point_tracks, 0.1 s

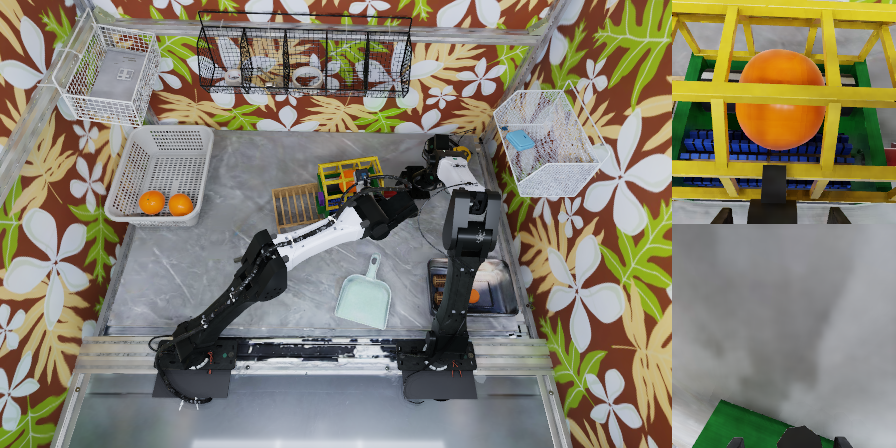R 202 -104 1139, -46 21 86, 16 97 -15, 41. L 64 -62 994, -18 -39 90, 98 -17 12, 43. Camera 981, 2 -49 -87
0: (426.1, 178.7, 1.035)
1: (398.5, 181.8, 1.144)
2: (402.2, 200.3, 1.134)
10: (370.9, 217.7, 0.886)
11: (370.5, 199.4, 0.998)
12: (348.0, 203.2, 0.991)

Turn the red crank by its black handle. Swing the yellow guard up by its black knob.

0: (424.3, 180.4, 1.040)
1: (397.6, 185.2, 1.148)
2: (401.0, 200.8, 1.140)
10: (369.7, 217.1, 0.893)
11: (368.2, 200.2, 1.006)
12: (349.0, 203.2, 1.000)
